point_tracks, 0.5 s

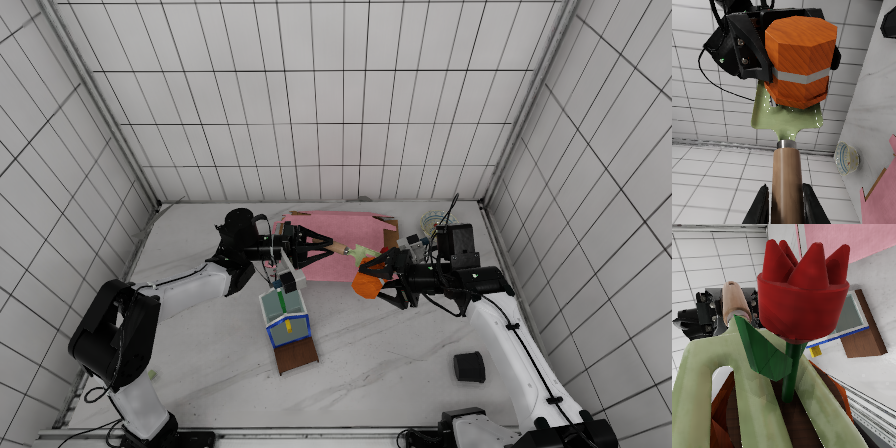R 71 112 718, -88 8 48, 37 75 55, 62. L -21 49 771, 100 -4 -4, 5 74 67, 23. Camera 898, -1 -66 -75
0: (430.2, 278.4, 0.661)
1: (364.4, 265.1, 0.696)
2: (377.2, 291.8, 0.741)
10: (271.7, 248.3, 0.776)
11: (326.8, 253.2, 0.786)
12: (325.5, 239.6, 0.757)

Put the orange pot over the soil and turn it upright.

0: (431.8, 283.3, 0.661)
1: (370.5, 271.9, 0.712)
2: (378.4, 278.7, 0.743)
10: (274.4, 253.5, 0.775)
11: (328.7, 246.6, 0.773)
12: (327.1, 243.1, 0.755)
